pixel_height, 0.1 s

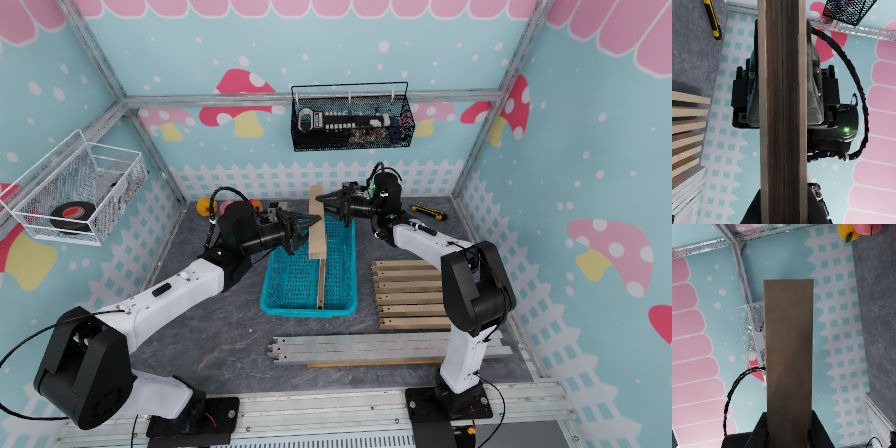R -39 516 527, -97 6 23, 1 98 -20, 19. L -45 498 438, 88 9 46, 0 -98 20, 19. Camera 795, 0 76 66, 100 -1 0

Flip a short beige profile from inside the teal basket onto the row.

R320202279500500500481 L316222297500500500481
